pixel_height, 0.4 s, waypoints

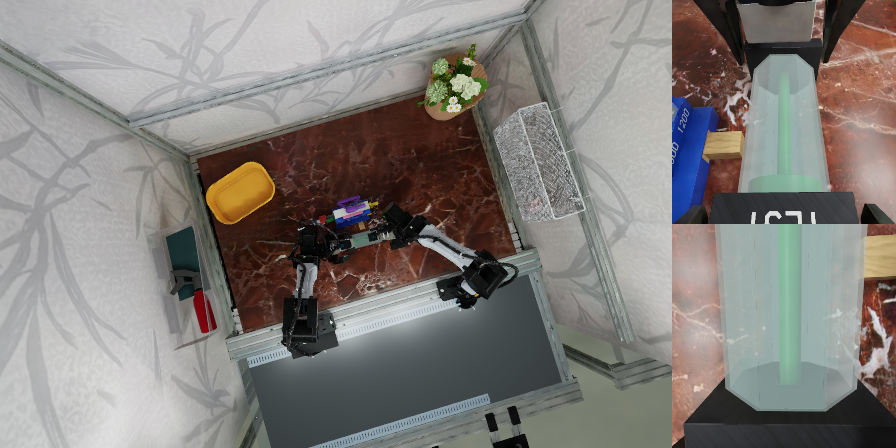R 198 1338 36, -25 96 -7, -26 0 97, 85. L 46 1321 -5, 84 49 22, 25 0 -97, 81. Camera 1378, 0 100 5, 100 0 0

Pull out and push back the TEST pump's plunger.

R389232039500500500496 L349243054500499501498
